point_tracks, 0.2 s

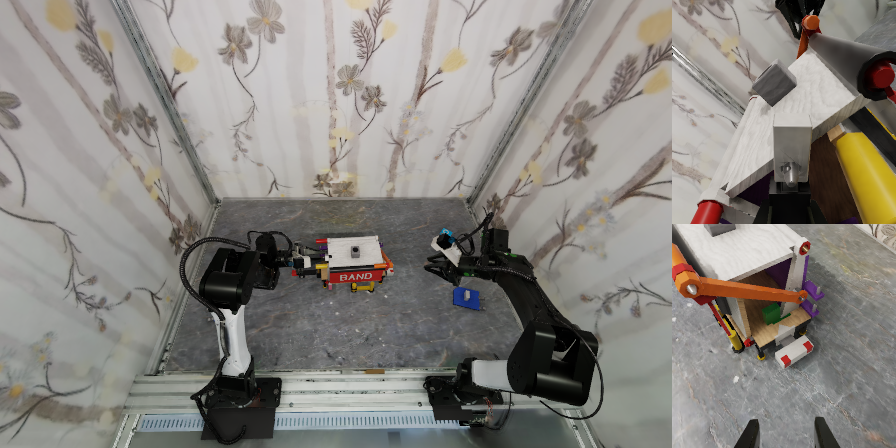R 287 122 835, -72 5 69, 49 -67 55, 30. L -43 103 898, 99 -6 9, 6 100 6, 19. Camera 893, 1 -64 -77
0: (472.1, 266.0, 0.751)
1: (427.7, 270.3, 0.821)
2: (432.7, 257.8, 0.849)
10: (285.8, 258.2, 0.888)
11: (323.1, 261.5, 0.899)
12: (322.4, 249.6, 0.897)

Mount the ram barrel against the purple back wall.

0: (472.1, 266.0, 0.751)
1: (427.7, 270.2, 0.821)
2: (432.6, 257.7, 0.849)
10: (285.9, 258.3, 0.888)
11: (323.5, 263.8, 0.899)
12: (322.3, 247.0, 0.896)
